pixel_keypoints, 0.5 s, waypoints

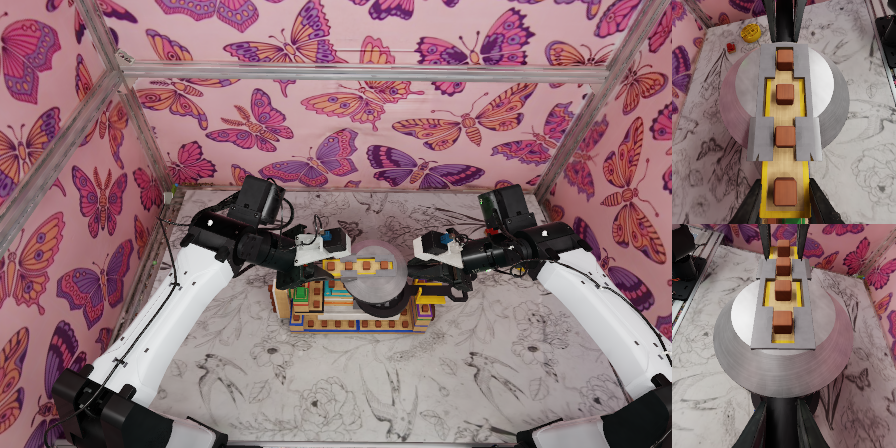R 149 84 721, -83 26 50, -2 -90 43, 23. L -16 80 707, 72 30 63, 2 90 -44, 31. Camera 879, 1 -64 -77

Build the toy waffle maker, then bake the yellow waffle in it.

R644546500581591495577544506 L437542502491580505491551496
